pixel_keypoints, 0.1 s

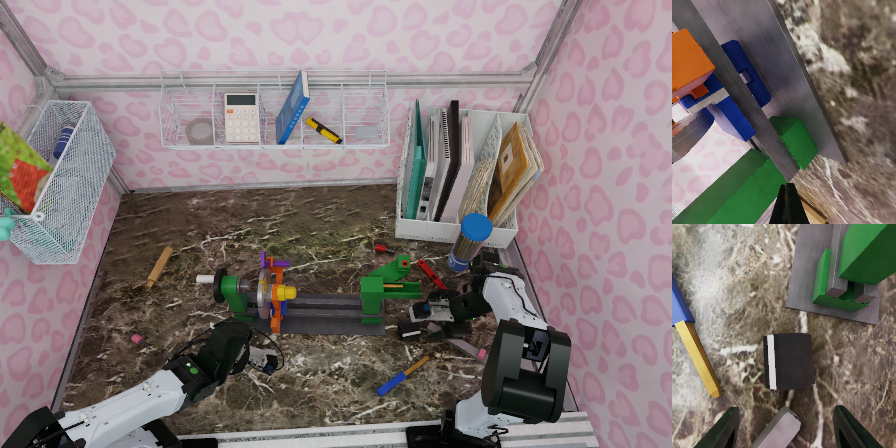R 220 237 941, -55 47 69, -13 -86 49, 63. L -227 246 943, 5 -22 97, -50 84 21, 0. Camera 979, 0 -57 -82

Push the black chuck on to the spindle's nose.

R630623500596676498587621502 L391691508408652505412643503
